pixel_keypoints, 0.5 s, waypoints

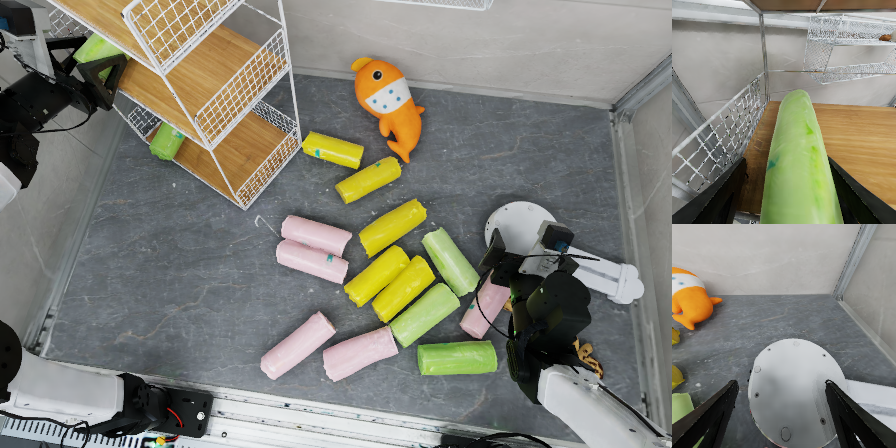R 339 30 663, 22 -72 65, 97 22 -9, 88. L -365 -265 563, 48 -76 44, 88 45 -16, 74. Camera 723, 0 -32 -95

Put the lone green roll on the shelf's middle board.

R693608500 L199314495290262495241225495
